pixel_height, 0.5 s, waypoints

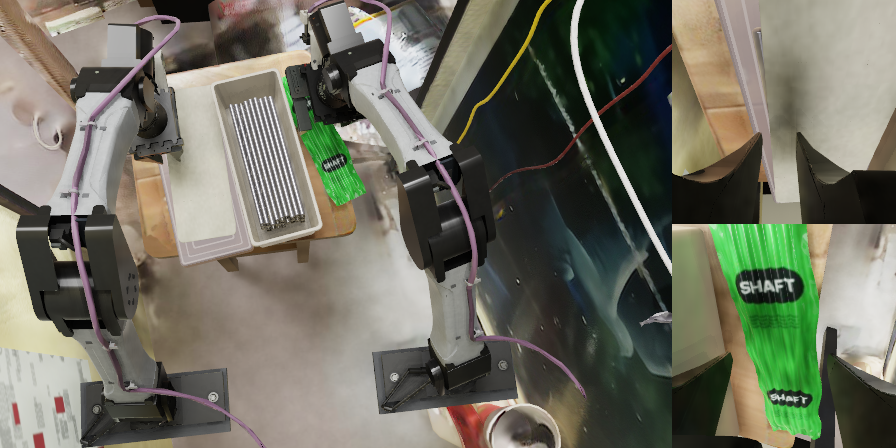R 30 996 376, -27 95 18, 94 21 28, 73. L -217 968 307, 4 99 14, 98 -7 17, 25. Camera 1028, 5 98 20, 100 -5 0

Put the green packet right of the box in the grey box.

R325131010496494494499 L169155054498499500499
